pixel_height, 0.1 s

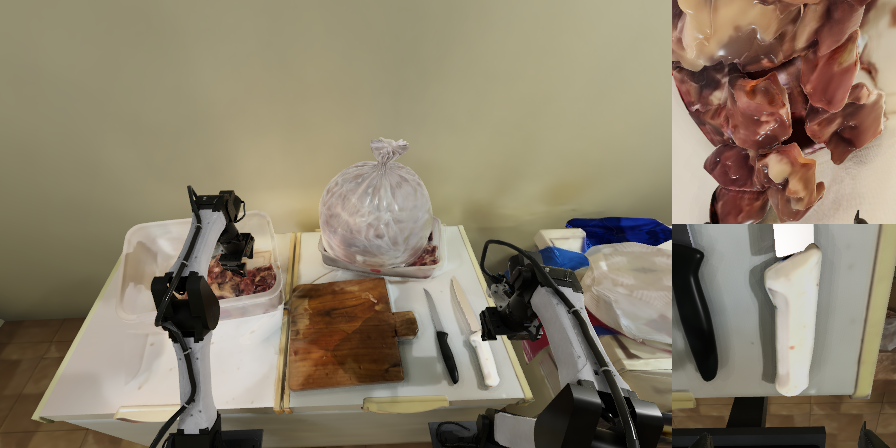R 364 734 299, 1 100 1, 100 -1 1, 64. L -289 749 529, 11 99 1, 10 -2 99, 60. Camera 886, -2 74 68, 100 3 0

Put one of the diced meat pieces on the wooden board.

R499336152500500500501 L251263149501478498501
